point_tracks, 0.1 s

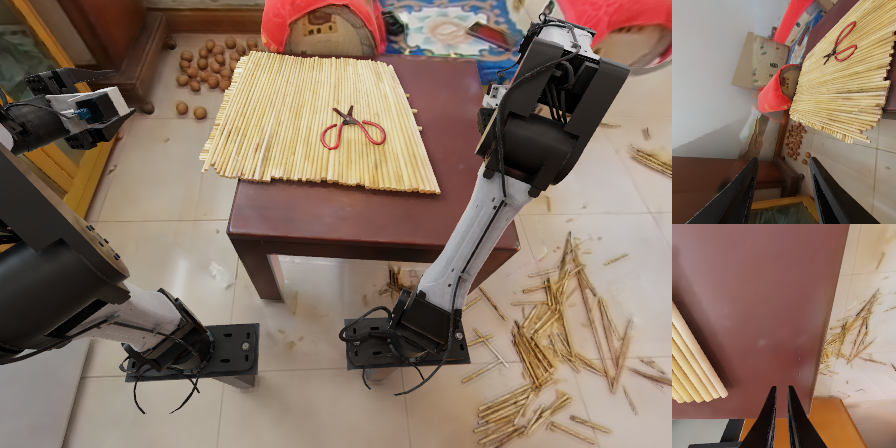R 321 -150 725, -3 49 87, 100 7 0, 13. L -335 -198 528, 51 -57 64, 21 81 55, 55. Camera 620, 3 -49 -87
0: (517.1, 108.1, 0.620)
1: (481.1, 152.1, 0.725)
2: (497.0, 153.2, 0.725)
10: (32.3, 124.3, 0.451)
11: (130.1, 118.0, 0.548)
12: (102.6, 68.2, 0.507)

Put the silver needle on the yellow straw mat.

0: (530.3, 124.8, 0.635)
1: (493.4, 167.0, 0.738)
2: (508.4, 167.4, 0.739)
10: (32.4, 124.3, 0.451)
11: (130.1, 118.0, 0.548)
12: (102.8, 68.4, 0.508)
